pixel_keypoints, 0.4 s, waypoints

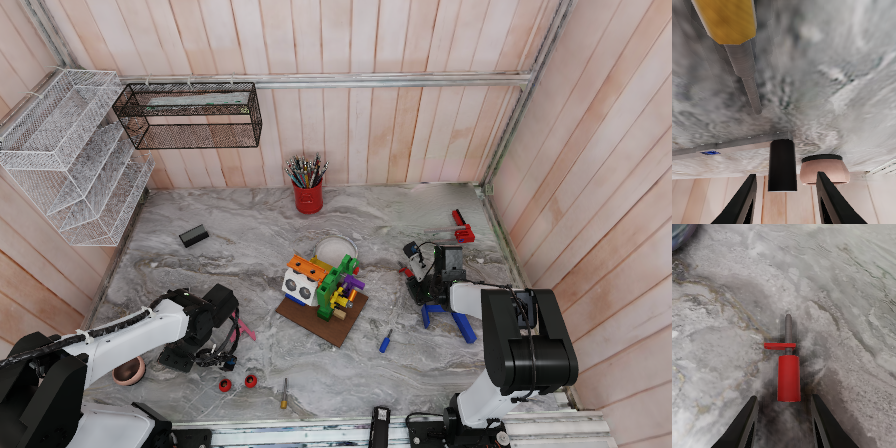R 211 152 957, -23 2 97, 87 -44 22, 37. L -361 291 814, -50 47 72, -20 75 -63, 43. Camera 858, -1 -63 -77

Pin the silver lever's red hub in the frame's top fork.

R599588510570584510584572508 L352671511337708515348672508
